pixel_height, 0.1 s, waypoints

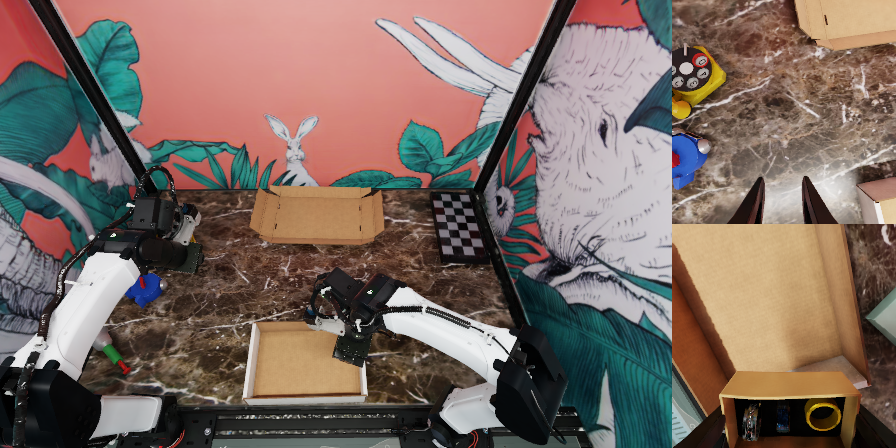R 34 760 284, -15 99 6, 28 -2 96, 75. L -331 675 453, 8 87 49, 99 0 -16, 29. Camera 870, 0 77 64, 100 0 0

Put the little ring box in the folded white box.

R334356118498473501489 L195258194500500500501
